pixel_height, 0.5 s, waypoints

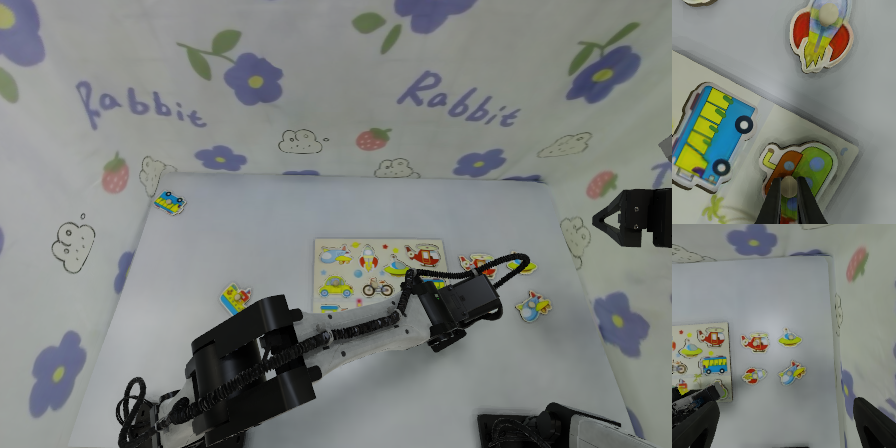R 412 375 209, 2 88 47, 100 0 -5, 94. L 203 652 138, 34 93 18, 46 0 -89, 12. Camera 678, 0 88 48, 100 0 0

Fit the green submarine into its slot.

R637222303500500500499 L434320019500500501488
